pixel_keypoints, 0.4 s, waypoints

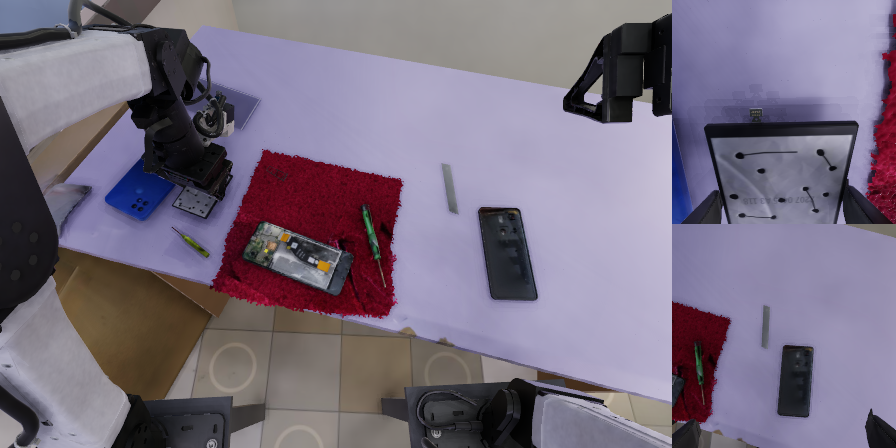R 257 -110 321, -5 -8 100, 100 -4 5, 92. L -218 -59 593, -3 46 89, 93 34 -15, 62. Camera 556, 2 -42 -91

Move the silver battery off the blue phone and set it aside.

R909228500 L346390534391468531352443530
